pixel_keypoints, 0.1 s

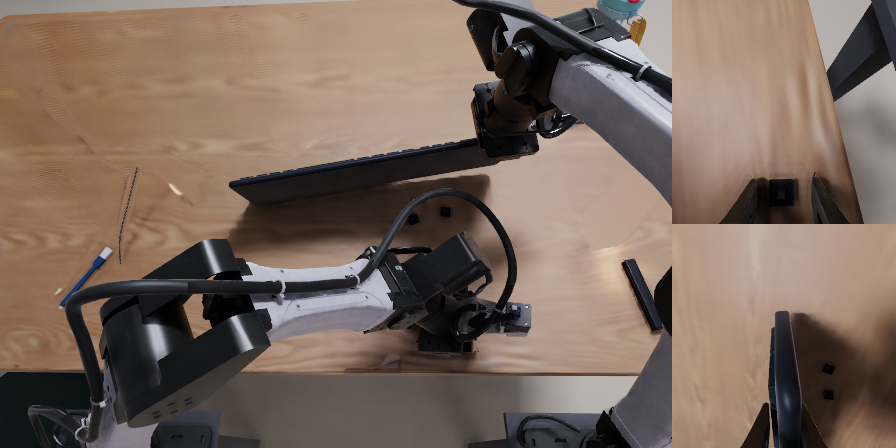R 221 -121 679, 10 16 98, 13 98 -17, 18. L 198 162 695, 63 45 64, -19 88 -43, 37. Camera 720, -6 -44 -90

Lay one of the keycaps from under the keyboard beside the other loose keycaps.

R675325500650358500655391501 L589619470637686466637623471
